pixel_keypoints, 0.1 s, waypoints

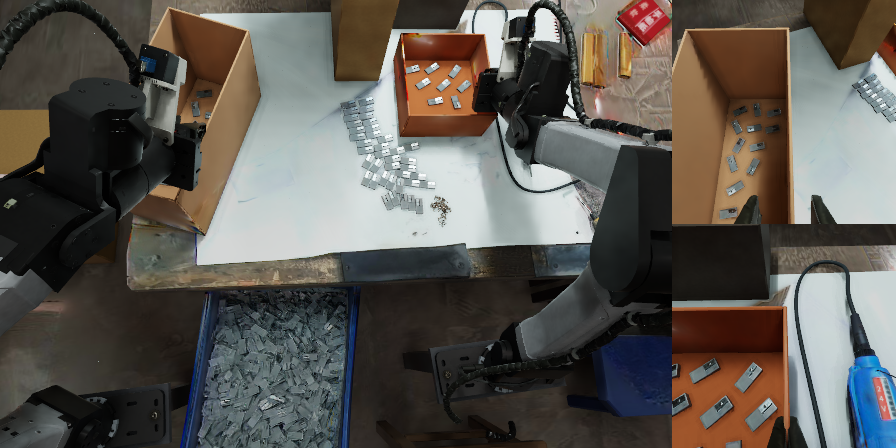R 273 -266 779, -7 -62 78, 100 -2 7, 3. L -189 -123 555, 18 -53 83, 96 29 -1, 31. Camera 727, 6 -28 -96

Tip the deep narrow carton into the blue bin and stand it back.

R686306466653268472663268472 L301415499372362497337346498
